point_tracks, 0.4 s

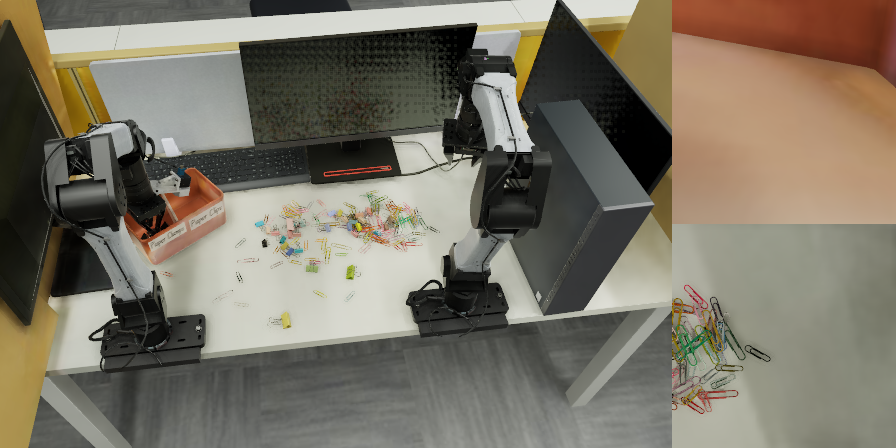R 262 -132 1113, 2 51 86, 99 11 -9, 45. L -408 6 1183, 1 70 71, 68 51 -52, 26. Camera 977, 0 -64 -76
0: (473.4, 121.7, 1.010)
1: (446.2, 158.9, 1.116)
2: (477.8, 162.0, 1.110)
10: (136.0, 185.9, 1.098)
11: (156.3, 232.3, 1.171)
12: (145.9, 221.6, 1.195)

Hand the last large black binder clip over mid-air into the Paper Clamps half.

0: (473.4, 121.7, 1.010)
1: (446.2, 158.9, 1.116)
2: (477.7, 161.9, 1.111)
10: (121.3, 150.4, 1.026)
11: (144.6, 200.3, 1.105)
12: (133.7, 188.9, 1.127)
